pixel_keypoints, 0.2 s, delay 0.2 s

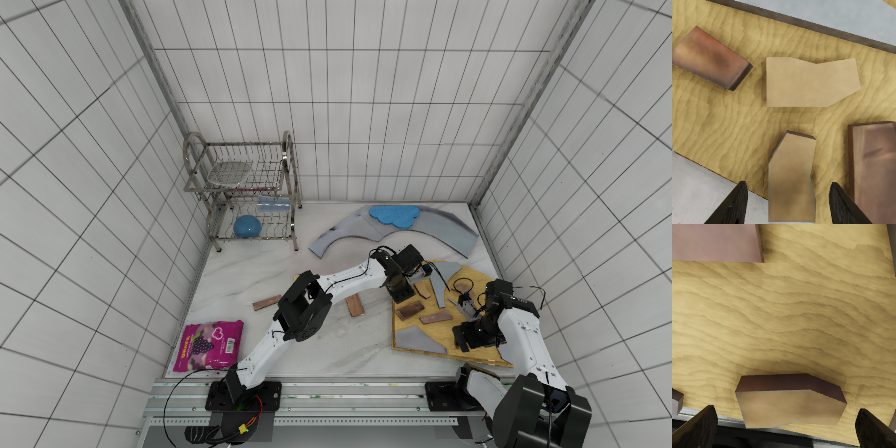R 400 349 800, 0 65 76, 98 -15 12, 84. L 221 224 904, 39 47 79, 34 72 -60, 56. Camera 892, 0 -64 -77

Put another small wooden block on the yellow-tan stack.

R632629467600657475631647475 L535568447555602447543568456
